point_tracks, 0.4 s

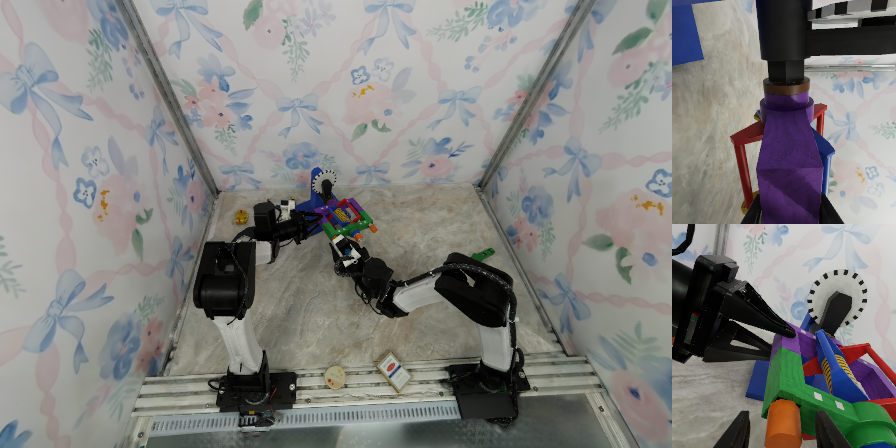R 7 56 844, -52 -67 53, 81 -58 7, 38. L -57 -13 899, 84 -29 46, 16 -68 -72, 28. Camera 859, 1 -62 -78
0: (360.7, 272.6, 0.780)
1: (330.3, 248.0, 0.841)
2: (346.0, 236.8, 0.846)
10: (284.1, 231.1, 0.844)
11: (319.3, 214.7, 0.882)
12: (317.6, 224.9, 0.917)

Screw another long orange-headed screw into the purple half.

0: (360.7, 272.6, 0.781)
1: (331.5, 247.3, 0.843)
2: (344.8, 237.8, 0.846)
10: (284.1, 231.1, 0.844)
11: (319.2, 215.3, 0.884)
12: (317.7, 224.3, 0.915)
